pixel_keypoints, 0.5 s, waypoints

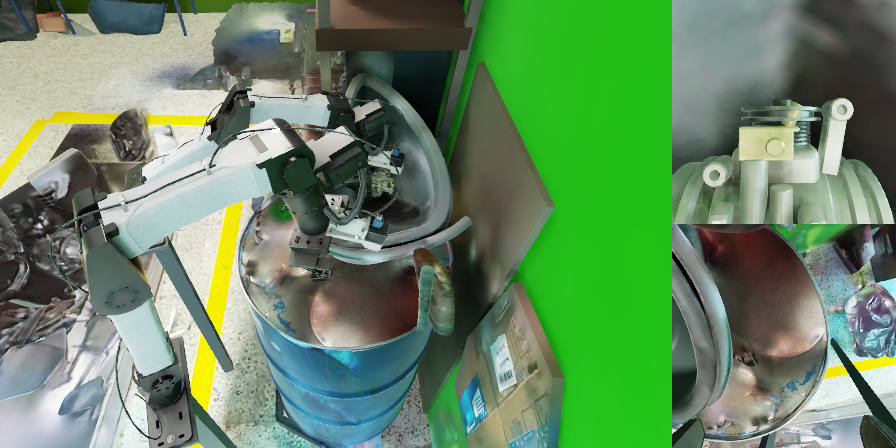R -10 45 701, 25 57 78, -24 82 -52, 91. L 103 -103 1098, 41 73 55, -40 68 -61, 92. Camera 858, 0 -64 -77

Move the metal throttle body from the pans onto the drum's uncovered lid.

R474476500502498502486583498 L521381488532457485546416490
